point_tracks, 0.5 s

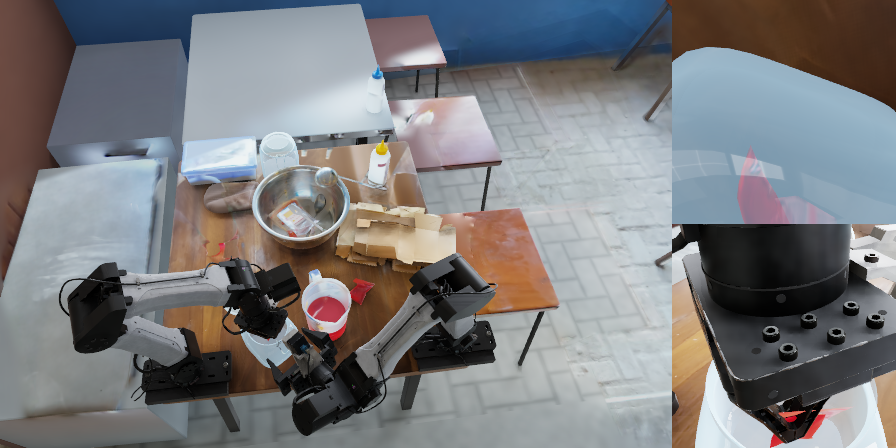R -100 262 1009, -66 -40 63, 72 -57 39, 95. L -151 249 1090, 12 59 80, 91 25 -32, 8. Camera 1111, 0 -56 -83
0: (325.6, 382.8, 0.933)
1: (267.9, 366.6, 0.987)
2: (309.1, 330.1, 1.031)
10: (256.8, 309.5, 0.994)
11: (275.4, 334.9, 1.085)
12: (264.8, 330.9, 1.094)

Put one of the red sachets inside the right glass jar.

0: (325.6, 382.7, 0.933)
1: (267.9, 366.4, 0.987)
2: (309.0, 330.1, 1.031)
10: (257.8, 310.6, 0.996)
11: (281.1, 337.5, 1.082)
12: (264.9, 331.7, 1.098)
